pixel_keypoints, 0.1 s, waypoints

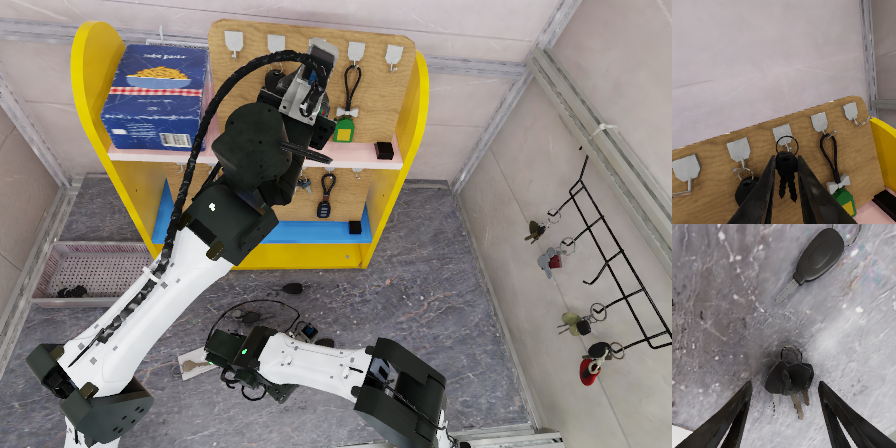R -122 320 792, 4 41 91, 72 62 -31, 67. L -37 -207 507, 23 -90 38, 91 34 24, 21. Camera 861, 14 -57 -81

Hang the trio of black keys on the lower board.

R436714508433696508462743504 L452384512488291513464273516
